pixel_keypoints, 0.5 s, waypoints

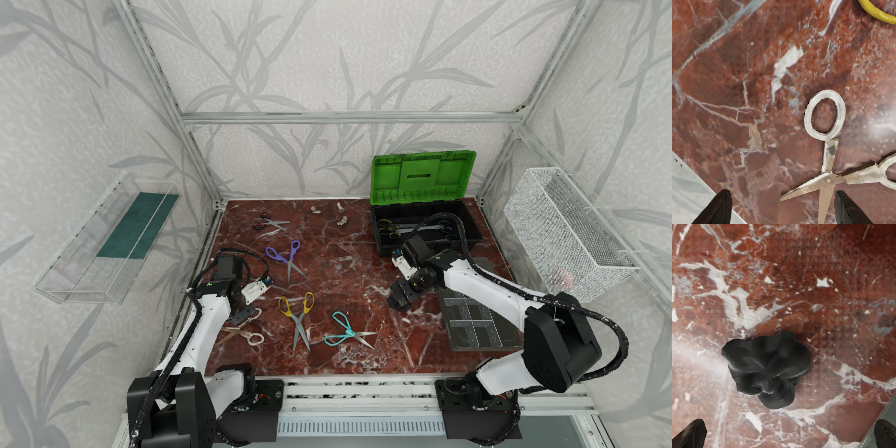R 226 202 849, -6 42 90, 88 -40 24, 92. L -287 245 824, -16 37 91, 63 75 -20, 56. Camera 879, -1 -63 -77

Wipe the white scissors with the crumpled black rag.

R572588585549625556579599563 L414605599423647549412615578
